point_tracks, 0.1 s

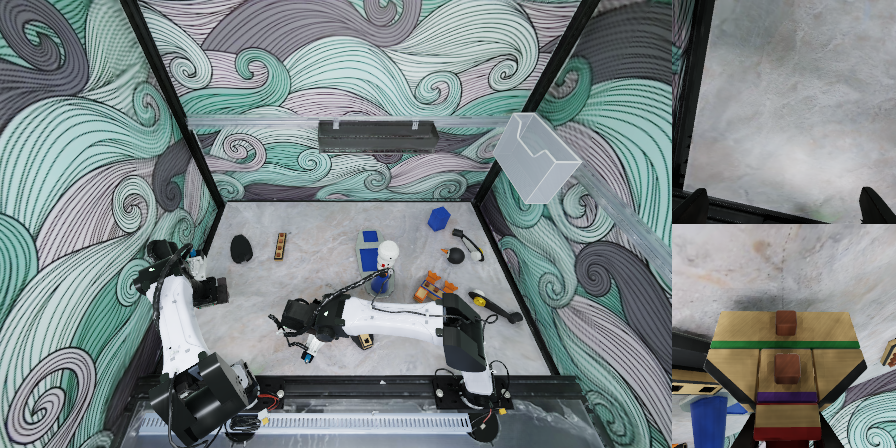R -29 258 785, -3 15 99, -88 -47 5, 31. L -349 207 744, -7 45 89, 96 -20 18, 94. Camera 869, 0 -66 -75
0: (325.7, 322.0, 0.666)
1: (333.7, 317.9, 0.784)
2: (318.2, 309.4, 0.786)
10: (190.3, 289.5, 0.637)
11: (229.7, 294.5, 0.754)
12: (186.1, 305.0, 0.734)

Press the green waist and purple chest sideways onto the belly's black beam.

0: (328.3, 323.1, 0.660)
1: (327.9, 313.4, 0.779)
2: (322.9, 308.5, 0.779)
10: (190.3, 289.4, 0.637)
11: (229.7, 294.4, 0.755)
12: (186.1, 304.9, 0.734)
